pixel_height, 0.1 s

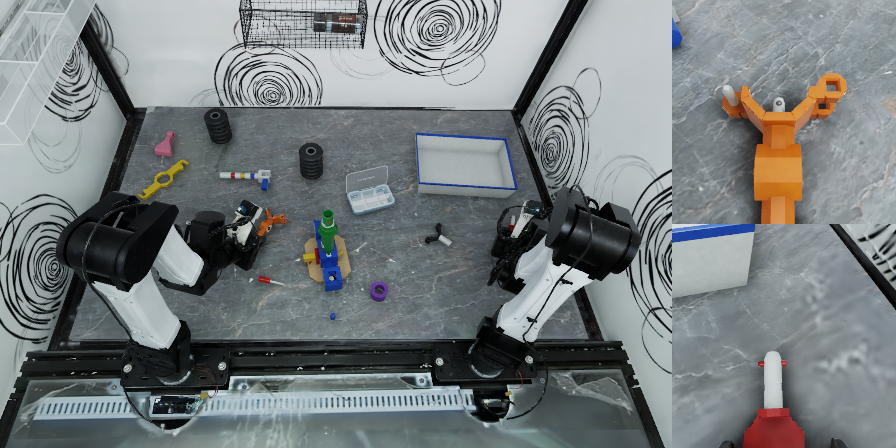R 456 845 511, 28 54 79, 95 -2 -32, 45. L -169 846 493, 43 58 68, 85 0 -53, 30. Camera 860, 2 85 53, 100 -3 0

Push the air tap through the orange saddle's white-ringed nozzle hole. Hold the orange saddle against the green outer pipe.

R513234014500499500500 L256237014500500500501
